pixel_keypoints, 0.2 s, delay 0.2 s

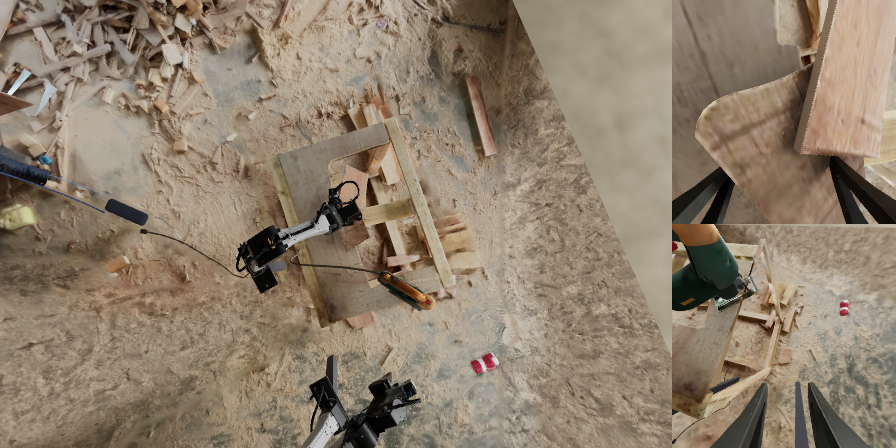R 192 533 1207, 46 -29 84, 53 85 0, 40. L -1 -30 1424, 3 -11 99, 99 -10 -4, 90. Camera 2164, 0 -12 -99

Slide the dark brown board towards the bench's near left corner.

R544770500550719500562746500 L491484514504480517475482509
